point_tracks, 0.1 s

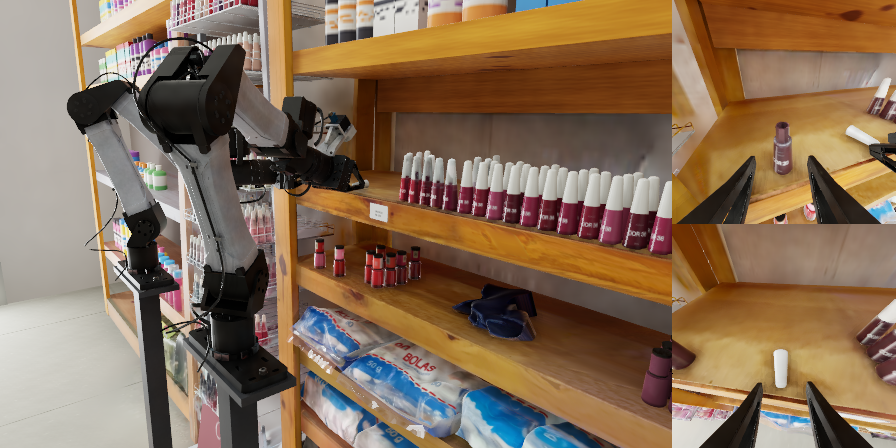R 31 -85 1000, 64 23 73, 72 15 -68, 47. L -58 -123 1115, 93 -6 37, 37 23 -90, 55. Camera 379, 0 -97 -23
0: (312.2, 164.3, 0.912)
1: (339.5, 181.5, 1.023)
2: (363.4, 184.6, 0.978)
10: (259.9, 172.1, 1.070)
11: (316.5, 173.2, 1.081)
12: (305.8, 169.0, 1.148)

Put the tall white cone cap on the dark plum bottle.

0: (314.7, 160.6, 0.918)
1: (340.7, 176.1, 1.030)
2: (365.0, 179.1, 0.986)
10: (264.2, 168.5, 1.072)
11: (320.5, 167.4, 1.081)
12: (310.0, 163.8, 1.148)
